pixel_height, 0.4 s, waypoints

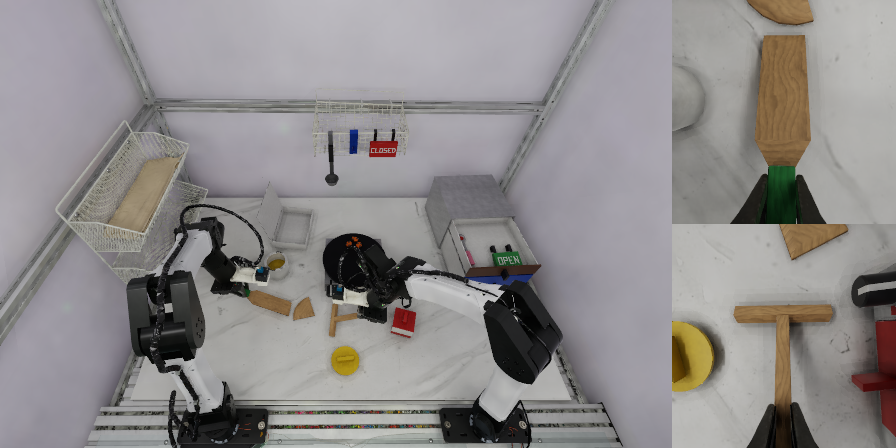R 78 824 380, -35 93 3, 10 1 99, 11. L -247 804 436, 31 95 -5, -11 -1 -99, 17. Camera 890, 1 76 65, 100 -1 0

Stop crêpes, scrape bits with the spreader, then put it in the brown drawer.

R361314059501500501489 L248291079503500496483
